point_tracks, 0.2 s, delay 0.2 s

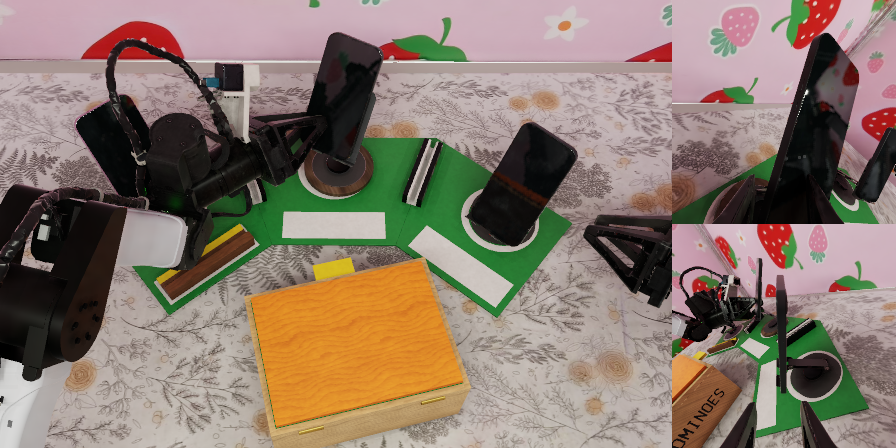R 295 8 761, -79 -43 45, 59 -32 74, 34. L -34 -126 867, 81 -49 32, 49 27 -83, 37. Camera 759, 0 -53 -85
0: (715.6, 281.3, 0.707)
1: (595.6, 239.1, 0.741)
2: (610.6, 223.2, 0.780)
10: (226.9, 168.2, 0.829)
11: (319.8, 127.3, 0.843)
12: (298.8, 120.4, 0.891)

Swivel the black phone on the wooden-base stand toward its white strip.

0: (715.6, 281.3, 0.707)
1: (595.5, 239.2, 0.741)
2: (610.7, 223.0, 0.781)
10: (226.1, 167.9, 0.819)
11: (320.3, 126.4, 0.831)
12: (299.4, 118.7, 0.879)
